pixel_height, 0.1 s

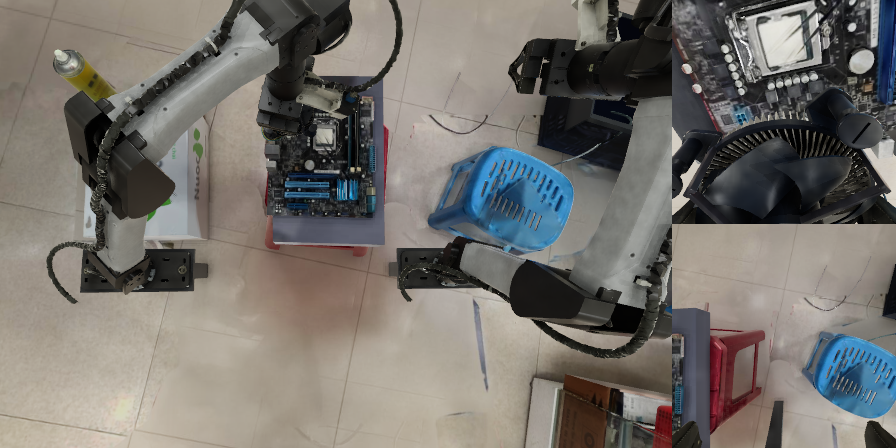R 342 499 283, -2 89 45, 100 2 -1, 92. L -32 654 283, -2 100 -1, -21 -2 -98, 85. Camera 808, 8 99 12, 100 -8 0

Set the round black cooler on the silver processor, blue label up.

R547072309500500500501 L322117150505507494459
